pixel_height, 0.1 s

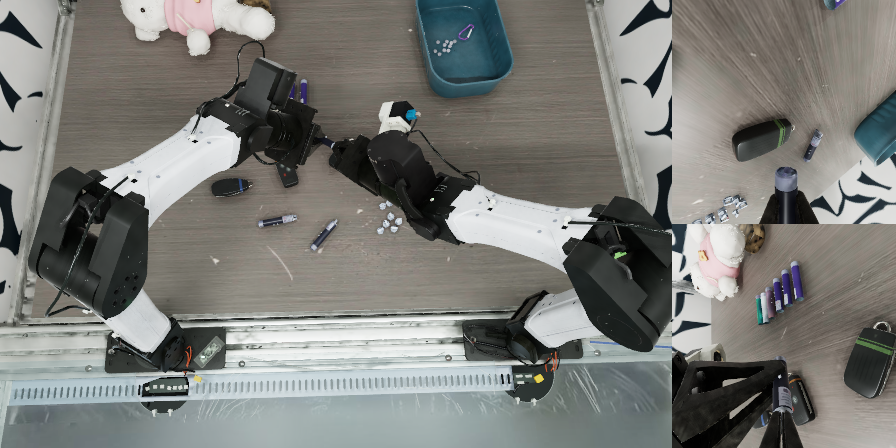R 14 749 363, -56 53 64, 61 78 -11, 2. L -26 772 395, 51 80 31, 35 -52 78, 11. Camera 861, 1 96 29, 100 -1 0

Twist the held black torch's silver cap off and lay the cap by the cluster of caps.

R340150110539464456498 L317140087500501502489
